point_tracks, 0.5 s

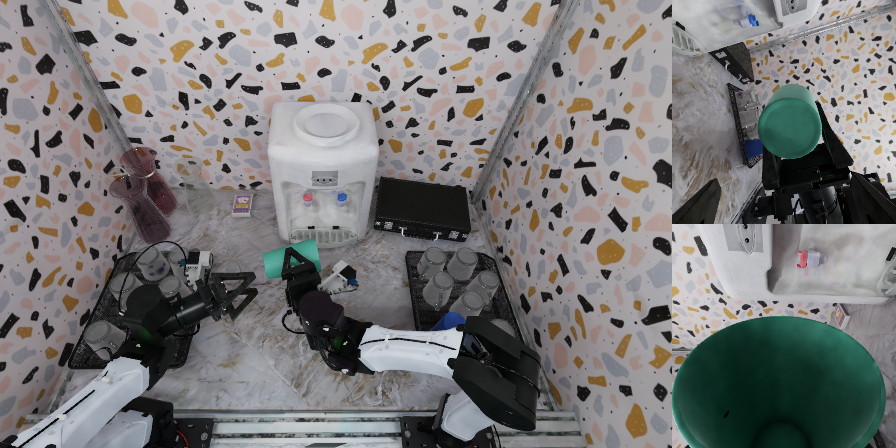R -92 85 746, -37 -68 63, 0 68 73, 69. L -180 130 720, 86 -39 34, 13 -49 -87, 97. Camera 872, 4 -65 -76
0: (311.9, 309.2, 0.670)
1: (291.8, 250.5, 0.713)
2: (295.6, 274.7, 0.778)
10: (193.6, 312.7, 0.679)
11: (247.9, 275.8, 0.670)
12: (252.9, 294.3, 0.771)

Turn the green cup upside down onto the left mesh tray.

0: (313.2, 311.8, 0.657)
1: (293.9, 254.4, 0.708)
2: (296.3, 274.6, 0.760)
10: (195.1, 307.7, 0.673)
11: (249.0, 270.6, 0.659)
12: (254.9, 288.2, 0.764)
